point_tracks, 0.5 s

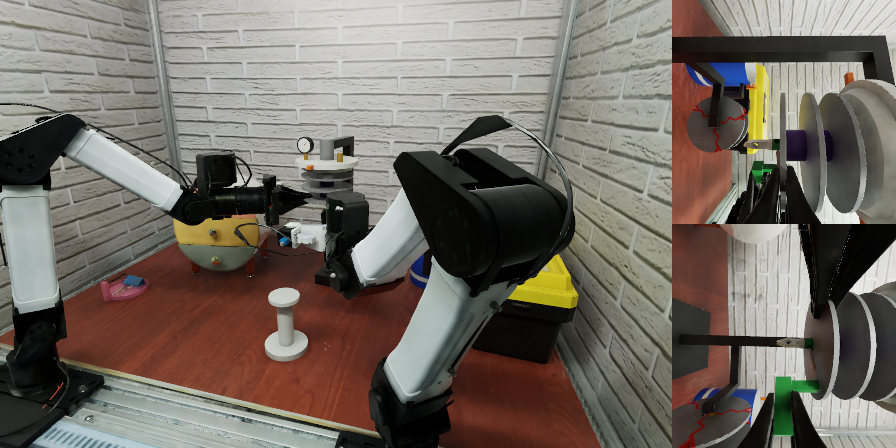R 5 -5 735, -5 -33 94, -4 -94 -33, 12. L -65 -55 777, 98 -6 20, 1 -95 -32, 4. Camera 462, 0 -95 -32
0: (342.2, 244.0, 0.621)
1: (338.7, 228.9, 0.740)
2: (338.2, 213.9, 0.729)
10: (248.3, 200.8, 0.753)
11: (305.7, 192.8, 0.773)
12: (305.9, 203.6, 0.781)

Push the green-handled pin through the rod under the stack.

0: (341.6, 243.0, 0.625)
1: (337.9, 225.4, 0.741)
2: (337.5, 216.1, 0.735)
10: (248.2, 200.8, 0.753)
11: (305.6, 193.6, 0.774)
12: (305.8, 202.7, 0.780)
